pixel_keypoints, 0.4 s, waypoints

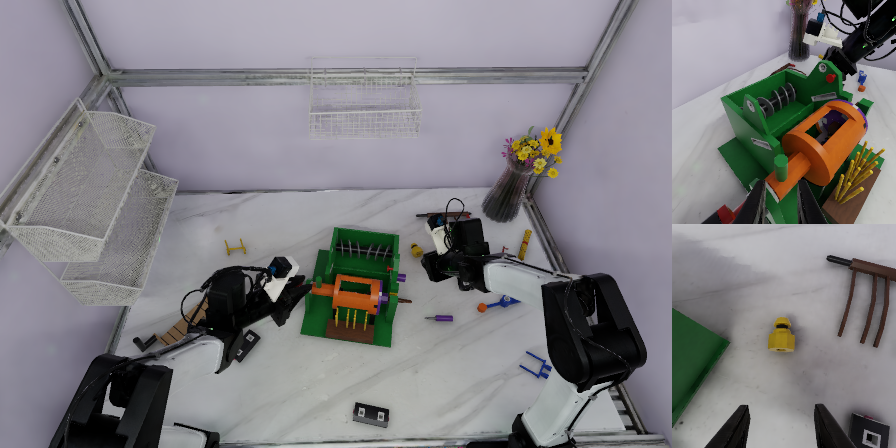R 245 91 981, -22 1 98, 94 -28 21, 43. L -72 130 840, 76 -29 58, 61 63 -48, 23. Camera 878, 0 -64 -77

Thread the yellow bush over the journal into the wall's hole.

R614558519579551517604542517 L419623500474602498461577502
